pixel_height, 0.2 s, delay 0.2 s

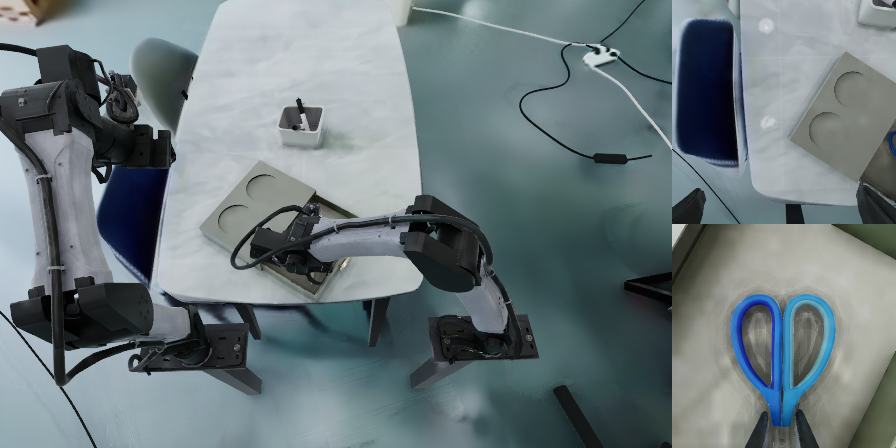R -43 823 377, 7 88 46, 100 -4 -7, 14. L -338 547 442, 1 89 46, 100 -1 1, 92. Camera 853, 1 87 49, 100 -1 0

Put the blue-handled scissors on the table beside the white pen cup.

R307244079506500508486 L145157307
